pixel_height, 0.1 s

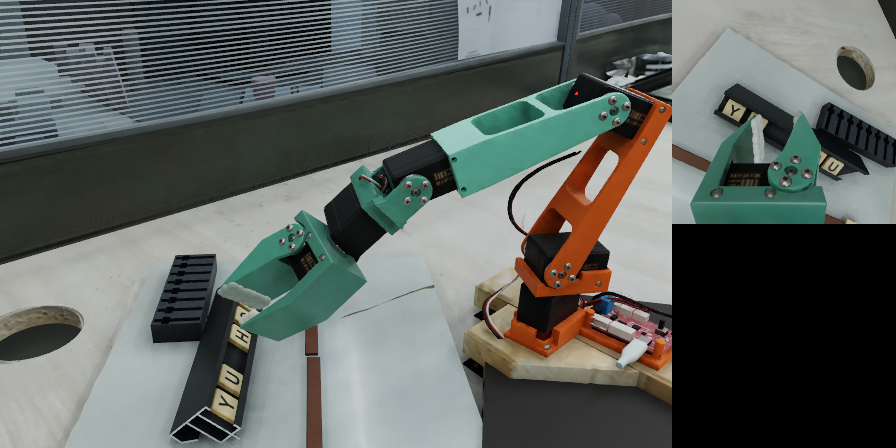R -55 219 354, -72 69 -7, -41 -34 85, 21. Camera 298, 0 42 91, 100 1 0

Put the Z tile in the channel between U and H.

R265296076513493493499
